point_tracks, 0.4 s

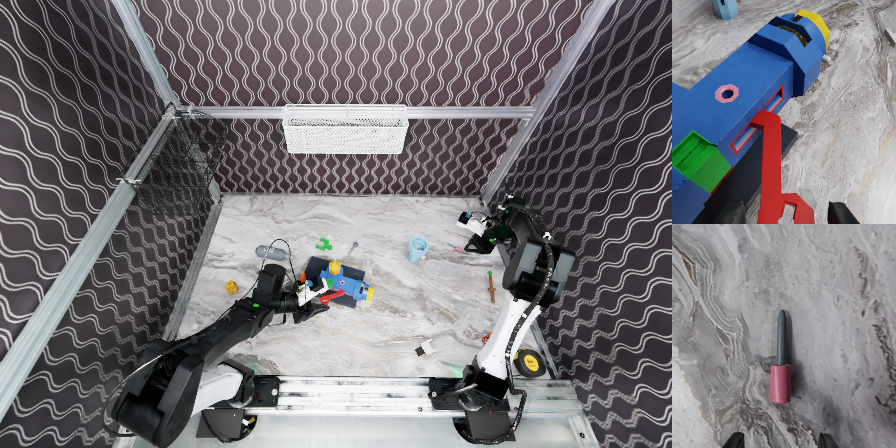R 478 76 996, -29 37 88, 66 -59 46, 35. L -39 225 819, 83 11 55, 29 75 -59, 42. Camera 890, 0 -62 -79
0: (497.1, 234.1, 0.890)
1: (466.8, 250.3, 0.984)
2: (473.5, 240.7, 1.009)
10: (284.6, 302.3, 0.752)
11: (325.5, 310.6, 0.800)
12: (319.9, 291.3, 0.837)

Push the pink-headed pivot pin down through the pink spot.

0: (489.3, 236.6, 0.917)
1: (460.6, 252.6, 1.009)
2: (467.4, 242.7, 1.036)
10: (284.6, 302.4, 0.752)
11: (325.5, 310.7, 0.800)
12: (319.9, 291.1, 0.837)
